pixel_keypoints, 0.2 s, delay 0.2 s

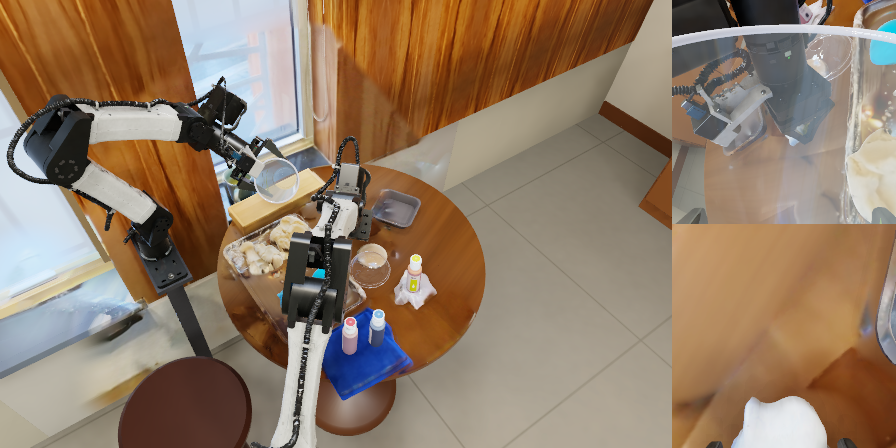R 34 10 1204, 9 18 98, 98 13 -12, 53. L -126 -100 1106, 83 54 18, -56 83 9, 76. Camera 944, 0 -65 -76

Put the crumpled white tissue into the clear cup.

R511492500501503500527509500 L396386500432456499454407500
